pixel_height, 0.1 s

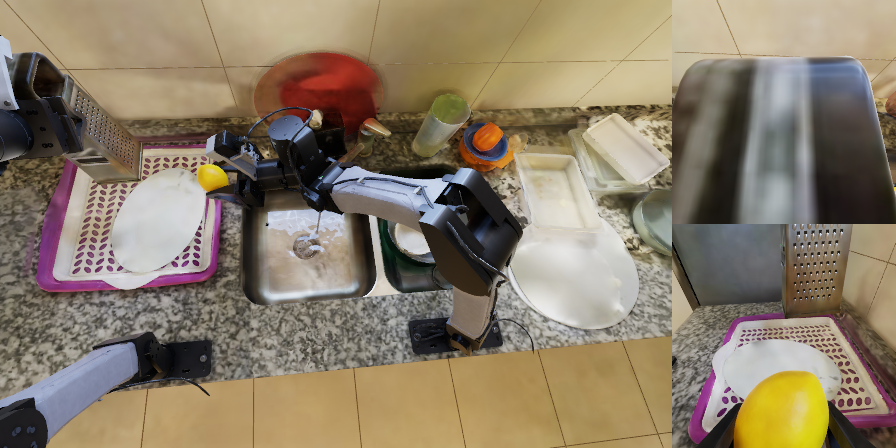R -195 531 286, -97 23 -3, -3 2 100, 55. L -380 386 293, -13 69 71, 98 1 17, 65. Camera 707, 6 93 36, 100 -6 0

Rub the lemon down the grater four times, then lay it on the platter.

R207180177501496503459 L073140295504502498460
